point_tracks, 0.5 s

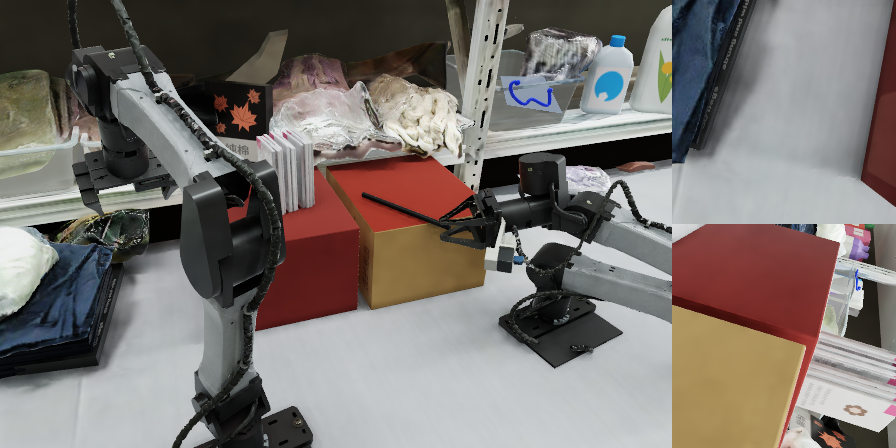R 200 8 953, -98 20 4, -17 -69 -71, 41. L -308 -36 801, -23 55 80, 87 -26 42, 93. Camera 687, 0 -86 -52
0: (512.7, 215.3, 0.948)
1: (447.0, 239.8, 0.975)
2: (446.3, 216.8, 0.931)
10: (125.5, 147.6, 0.704)
11: (170.3, 191.5, 0.825)
12: (93.3, 209.4, 0.777)

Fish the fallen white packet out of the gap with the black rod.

0: (510.0, 214.4, 0.950)
1: (443.6, 235.2, 0.986)
2: (441.8, 211.9, 0.944)
